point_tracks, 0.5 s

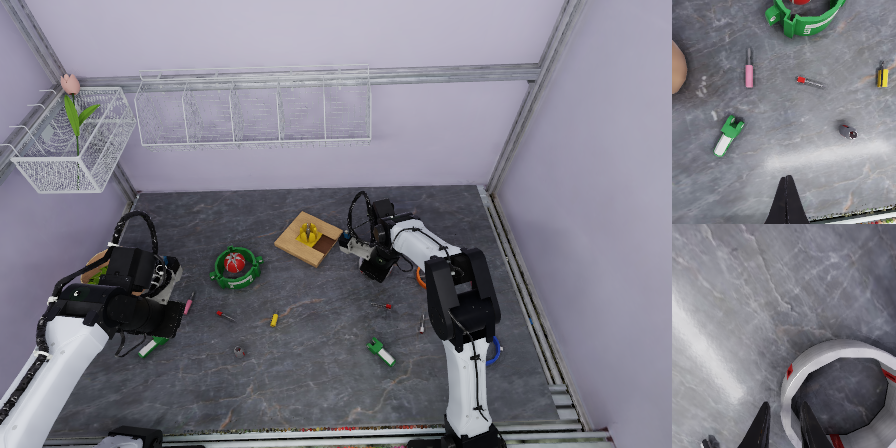R 91 130 1005, -22 51 83, 50 -67 54, 23. L -333 197 775, 6 33 94, 99 11 -10, 0. Camera 888, -1 -63 -78
0: (385.3, 253.1, 0.905)
1: (366.8, 279.4, 0.994)
2: (374.1, 267.4, 1.017)
10: (141.2, 314.4, 0.662)
11: (177.6, 321.4, 0.774)
12: (168.3, 320.0, 0.776)

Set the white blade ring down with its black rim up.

0: (385.3, 253.0, 0.905)
1: (368.5, 275.9, 1.000)
2: (372.0, 270.3, 1.011)
10: (141.3, 314.3, 0.662)
11: (177.6, 321.4, 0.774)
12: (168.3, 320.0, 0.776)
